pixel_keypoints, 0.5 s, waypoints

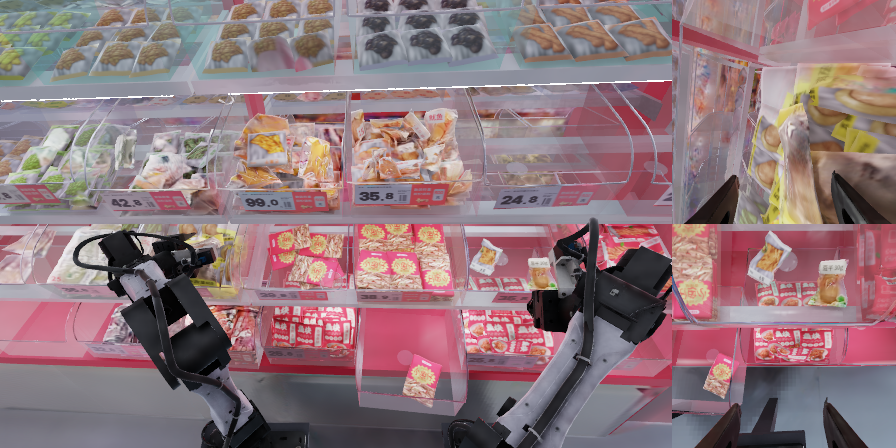R 388 153 673, 8 14 99, 100 0 -8, 55. L -345 59 904, 33 -29 90, 23 95 23, 63. Camera 750, -6 -74 -67

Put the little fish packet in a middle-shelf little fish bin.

R749634500689623500731624501 L322566474366557479355505468
